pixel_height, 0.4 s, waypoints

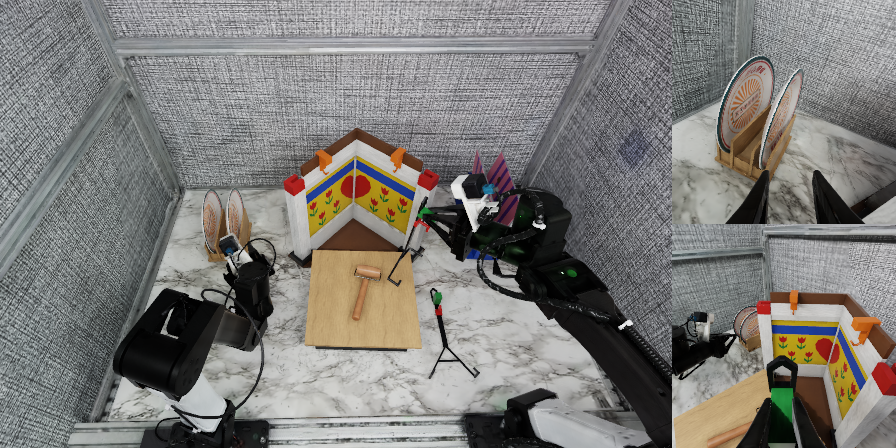R 179 518 462, -77 18 62, 63 0 78, 16. L -230 726 536, -35 14 93, 89 -25 38, 32. Camera 873, 0 76 65, 100 0 0

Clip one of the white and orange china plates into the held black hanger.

R432216355500500500484 L235253128494504527499
